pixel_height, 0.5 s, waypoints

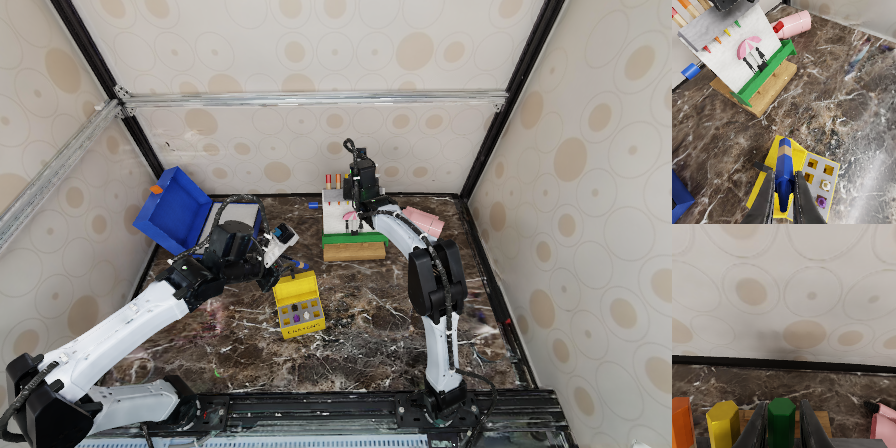R 69 656 725, -5 40 92, 100 0 5, 24. L -113 631 401, 62 61 50, 59 7 -81, 13. Camera 897, 0 77 64, 100 0 0

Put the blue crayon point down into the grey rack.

R357181284497502514499 L288242300527483451487
